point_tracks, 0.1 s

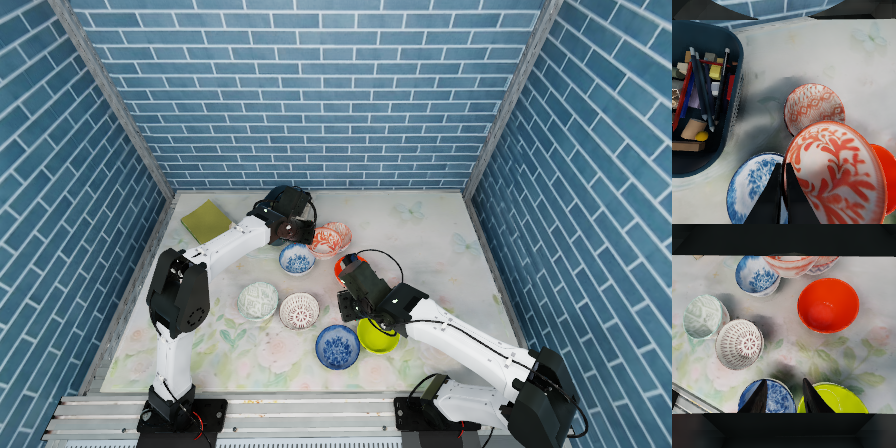R 30 193 795, -33 15 93, 92 -16 35, 39. L -88 31 957, 27 14 95, 94 16 -29, 6. Camera 883, 0 -64 -77
0: (367.8, 304.1, 0.684)
1: (336.9, 303.0, 0.785)
2: (358.2, 297.3, 0.806)
10: (291.2, 229.3, 0.843)
11: (311.2, 234.8, 0.953)
12: (303.4, 233.3, 0.961)

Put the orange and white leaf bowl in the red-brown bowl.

0: (368.0, 305.7, 0.686)
1: (337.7, 304.4, 0.788)
2: (359.1, 298.7, 0.808)
10: (292.6, 223.2, 0.832)
11: (313.8, 226.4, 0.942)
12: (307.8, 225.4, 0.949)
